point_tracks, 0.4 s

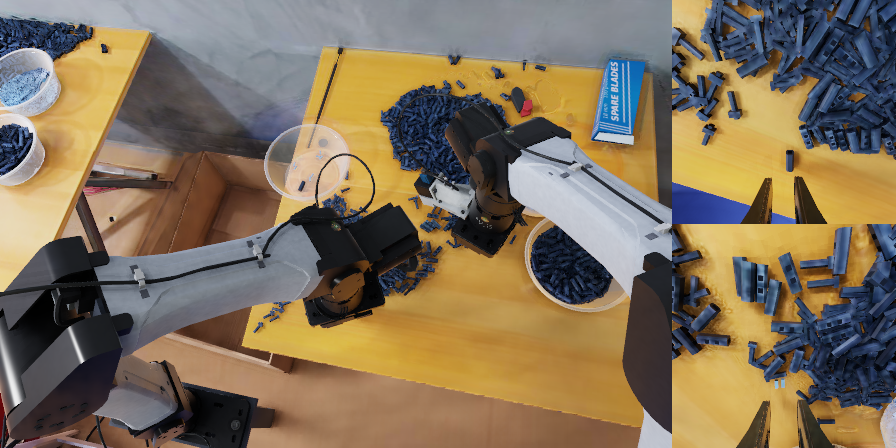R 220 22 719, 12 40 91, 59 -77 26, 21. L 15 122 693, 10 40 91, 96 -28 2, 17. Camera 720, -11 -38 -92
0: (495.3, 204.2, 0.610)
1: (473.6, 249.2, 0.714)
2: (487.3, 228.4, 0.724)
10: (339.0, 284.7, 0.584)
11: (358.5, 303.9, 0.693)
12: (334.3, 311.1, 0.693)

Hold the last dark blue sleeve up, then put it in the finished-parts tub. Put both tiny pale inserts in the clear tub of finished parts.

0: (490.0, 207.9, 0.619)
1: (470.2, 250.4, 0.723)
2: (482.0, 232.7, 0.732)
10: (343.7, 288.1, 0.595)
11: (362.1, 306.4, 0.705)
12: (338.1, 313.5, 0.705)
